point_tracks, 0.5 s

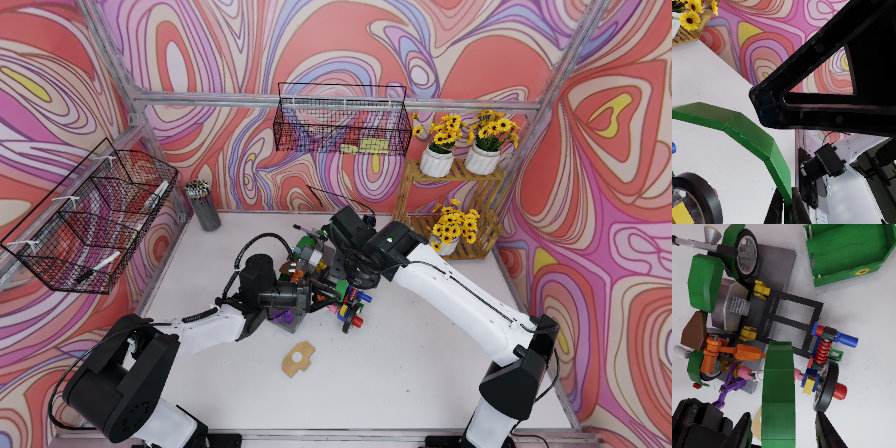R 29 109 688, -17 25 95, 94 32 8, 38. L -1 168 688, 99 6 8, 8 4 -100, 4. Camera 818, 2 -70 -72
0: (361.3, 264.3, 0.574)
1: (336.7, 266.9, 0.686)
2: (360.1, 274.5, 0.691)
10: (283.5, 294.2, 0.678)
11: (336.0, 297.9, 0.676)
12: (335.3, 295.0, 0.699)

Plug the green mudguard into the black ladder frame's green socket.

0: (357.0, 261.7, 0.589)
1: (332.4, 265.6, 0.700)
2: (355.5, 272.9, 0.705)
10: (283.5, 294.4, 0.679)
11: (335.9, 297.9, 0.678)
12: (335.3, 295.5, 0.698)
